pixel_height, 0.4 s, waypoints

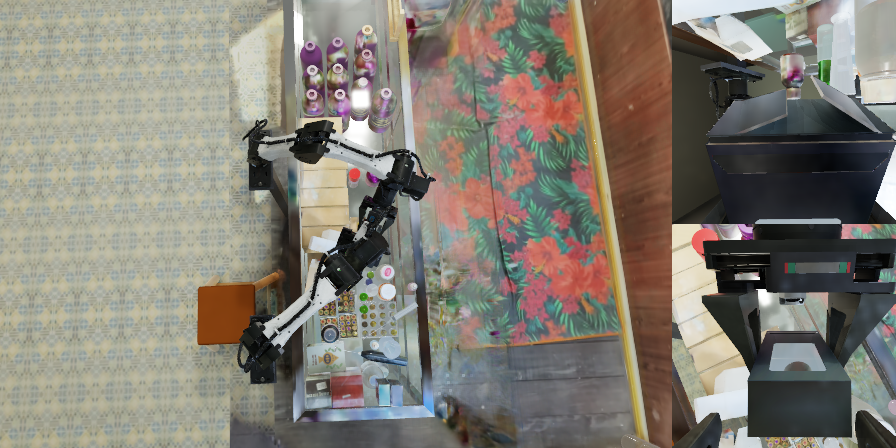R 83 1224 165, 23 83 51, 92 -1 -39, 78. L 103 1276 193, -35 43 -83, 92 -1 -39, 59. Camera 1454, 0 99 16, 100 0 0

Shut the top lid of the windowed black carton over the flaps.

R365238227499500500499 L369230167505501500498
